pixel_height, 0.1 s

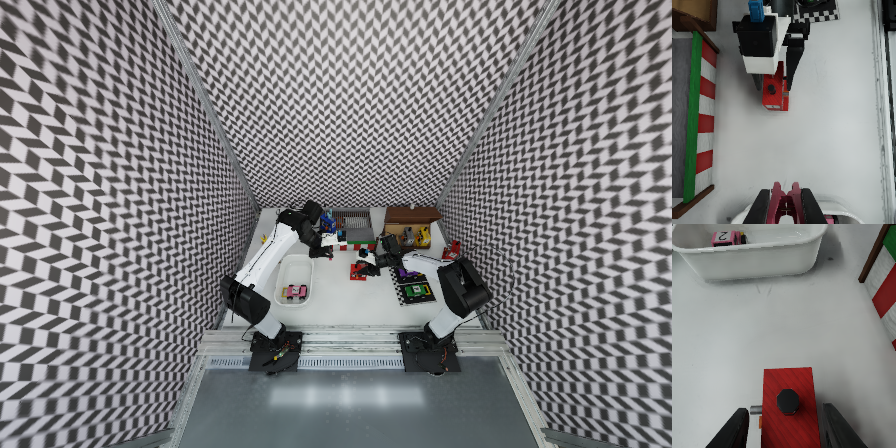R 100 805 397, -82 57 3, 6 2 100, 43. L -28 639 375, 53 85 0, -1 0 -100, 18. Camera 896, -1 77 63, 100 1 0

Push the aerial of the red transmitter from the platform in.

R368265109502500504500 L331253256500500500494
